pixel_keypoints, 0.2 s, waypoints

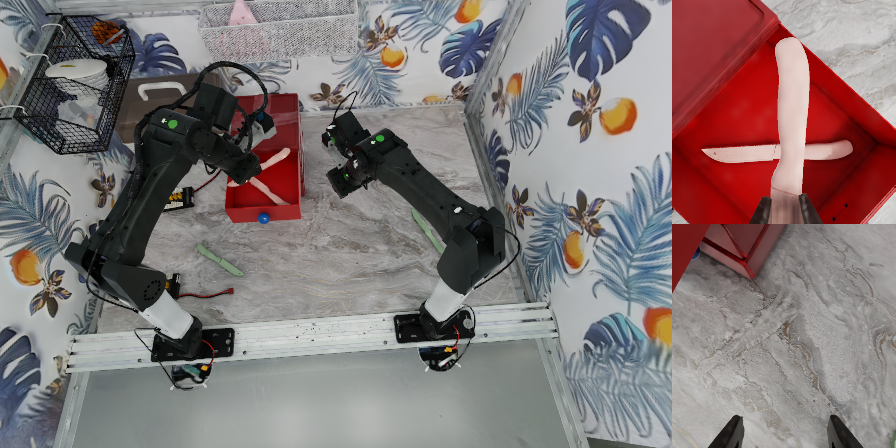R 20 -102 855, -22 12 97, 83 -50 25, 48. L -184 -125 777, 31 11 94, 73 61 -31, 18. Camera 909, -1 -45 -89

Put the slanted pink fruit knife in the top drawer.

R523421498497452497522431499 L388392518422422519416414512
